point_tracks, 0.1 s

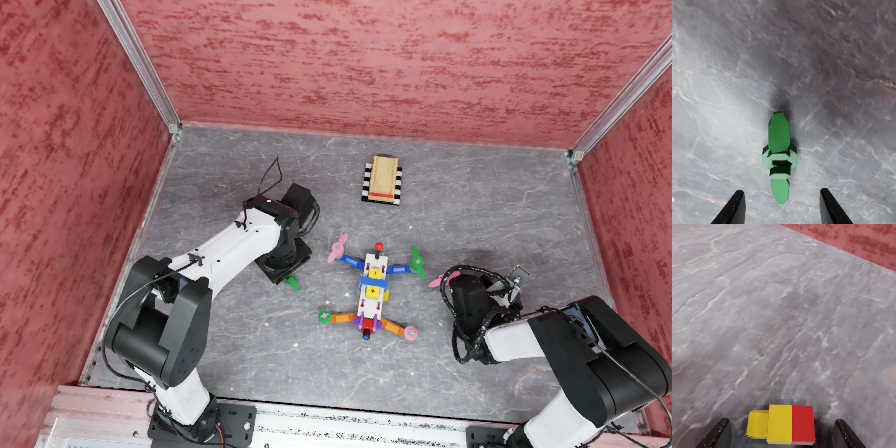R 388 145 849, 68 -34 65, 67 65 -36, 57. L -109 103 823, -2 46 89, 75 -58 32, 44. Camera 827, 1 -47 -88
0: (482.0, 313.0, 0.771)
1: (490.3, 275.2, 0.863)
2: (518.3, 299.1, 0.835)
10: (280.8, 248.3, 0.716)
11: (298.3, 261.3, 0.833)
12: (275.7, 279.1, 0.812)

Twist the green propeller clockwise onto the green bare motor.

0: (482.2, 315.7, 0.742)
1: (490.3, 276.6, 0.835)
2: (519.9, 301.7, 0.806)
10: (280.9, 248.3, 0.716)
11: (298.1, 261.5, 0.833)
12: (275.8, 278.9, 0.813)
